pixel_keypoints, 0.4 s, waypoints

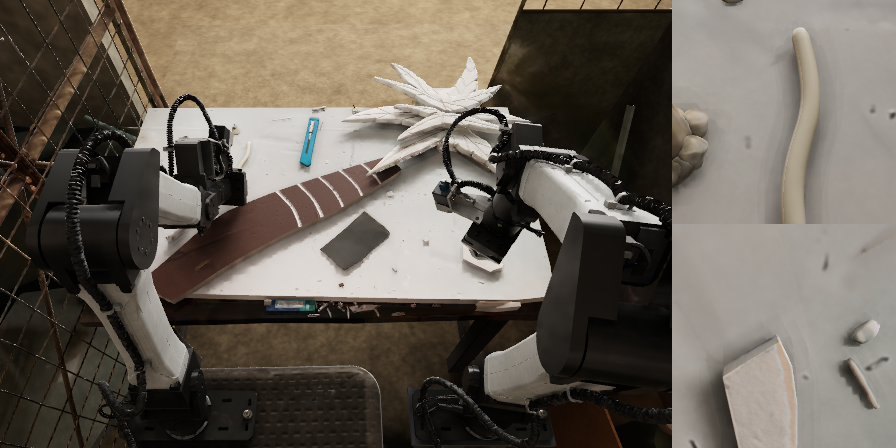R 259 31 749, 4 40 92, 59 -75 30, 54. L -212 -93 888, 11 -30 95, 99 7 -9, 29. Camera 705, -1 -55 -84

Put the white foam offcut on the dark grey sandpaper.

R670483500638549501657505499 L365441428404421437371419436
